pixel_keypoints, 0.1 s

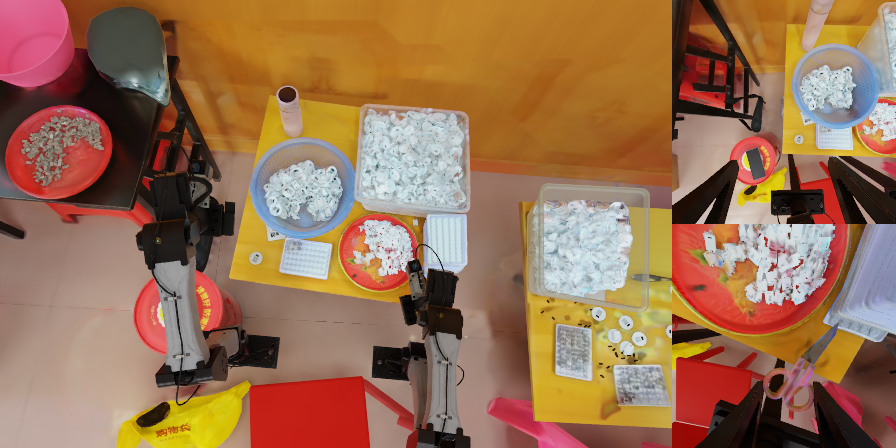R 203 198 1163, -8 0 100, 97 -23 8, 51. L -272 -29 975, 3 -22 98, 100 9 -1, 92. Camera 1238, 1 -30 -96

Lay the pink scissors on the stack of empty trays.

R592628500566619501591610500 L355498500
